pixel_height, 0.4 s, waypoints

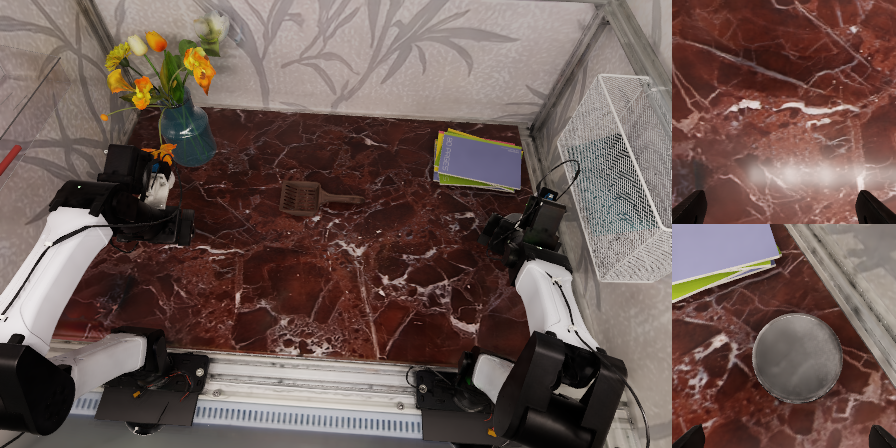R 390 743 435, 31 72 63, 87 5 -48, 95. L -314 698 415, 3 93 37, 100 -1 -6, 89. Camera 860, 2 85 53, 100 -2 0

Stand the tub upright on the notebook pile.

R520239117502492493501 L169231162500500500501
